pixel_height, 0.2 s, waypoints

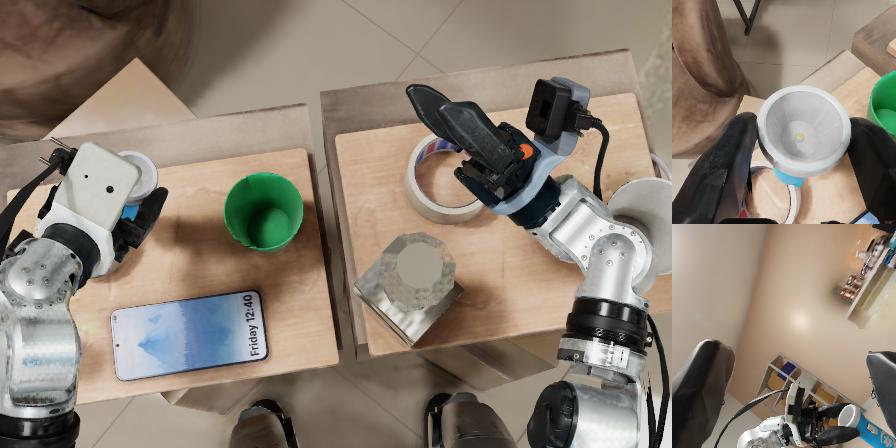R 77 641 257, -71 -47 53, -16 84 52, 75. L -181 740 225, 24 60 77, 87 22 -45, 47. Camera 920, 0 97 24, 100 0 0

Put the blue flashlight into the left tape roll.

R434101279500500500501 L113180177500495514456
